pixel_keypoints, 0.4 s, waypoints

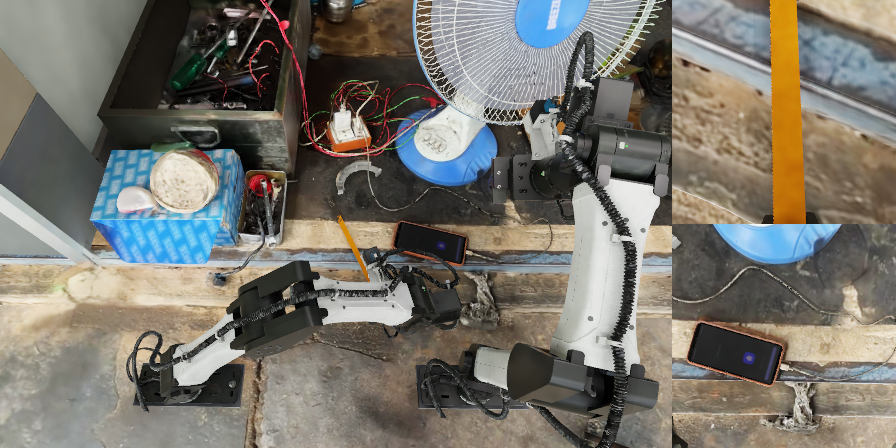R 305 -64 661, 1 2 100, 100 -1 -1, 94. L 86 146 895, -21 -11 97, 92 -35 16, 12. Camera 855, -2 -49 -87

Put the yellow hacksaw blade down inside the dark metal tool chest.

L562610354548568369538572372
